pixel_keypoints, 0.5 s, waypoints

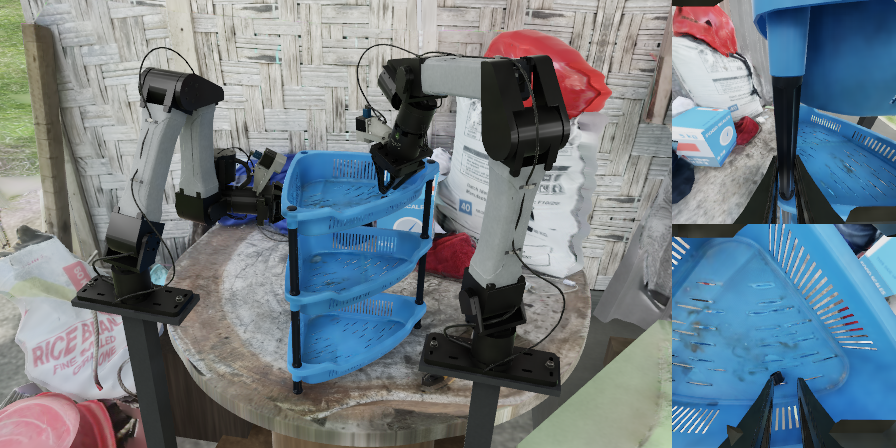R 98 -71 1197, -22 69 69, 76 -33 56, 27. L -67 -40 1329, 100 7 0, -3 47 -88, 17. Camera 879, 0 -88 -48

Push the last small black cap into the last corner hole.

R572368492542449491561436495 L409466500466476506467470495
